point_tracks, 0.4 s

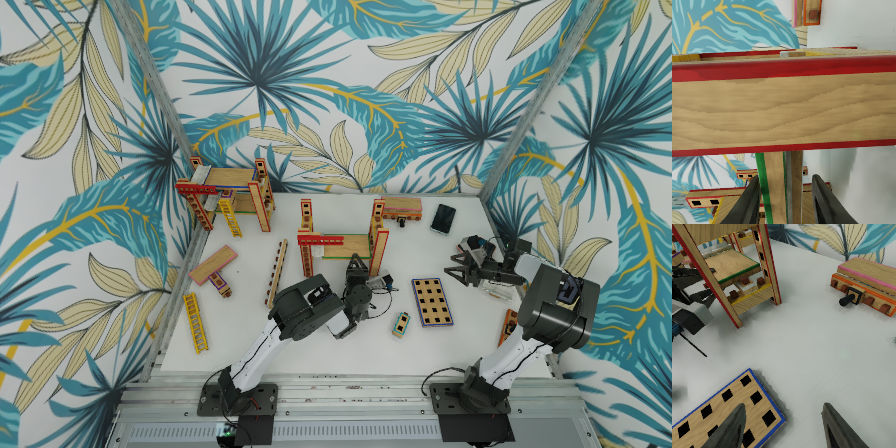R 369 128 921, -77 -8 64, 57 -55 61, 57. L 63 120 950, -2 -77 64, -5 64 77, 37. Camera 896, 2 -62 -78
0: (493.5, 271.1, 0.844)
1: (447.6, 271.9, 0.897)
2: (455.4, 256.7, 0.944)
10: (357.4, 294.1, 0.873)
11: (354.2, 265.0, 0.972)
12: (356.0, 255.6, 0.928)

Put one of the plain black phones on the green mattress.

0: (494.2, 260.6, 0.856)
1: (449.3, 265.4, 0.929)
2: (467.2, 257.9, 0.984)
10: (359.3, 308.2, 0.839)
11: (356.3, 276.5, 0.937)
12: (357.9, 267.2, 0.893)
